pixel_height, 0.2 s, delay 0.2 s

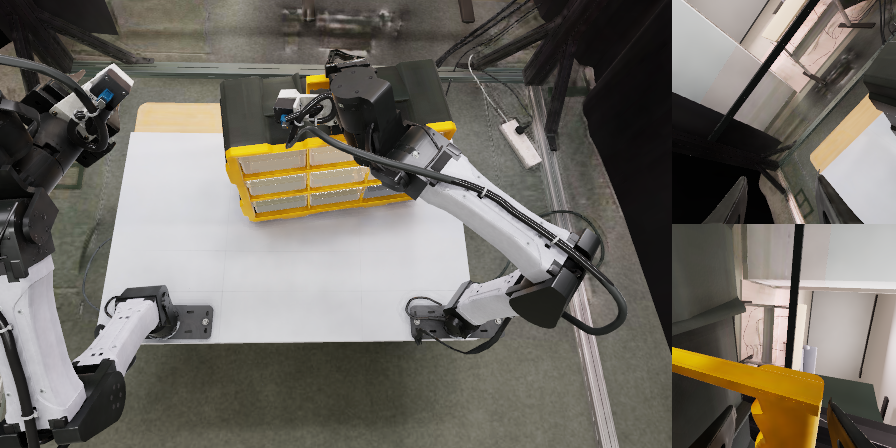R 31 566 471, -25 31 92, -7 -95 31, 60. L -297 498 372, 13 33 93, 62 70 -34, 44. Camera 934, 5 93 35, 100 -5 0

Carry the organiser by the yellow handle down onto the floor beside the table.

R336074368500500500499 L095091437501500500501
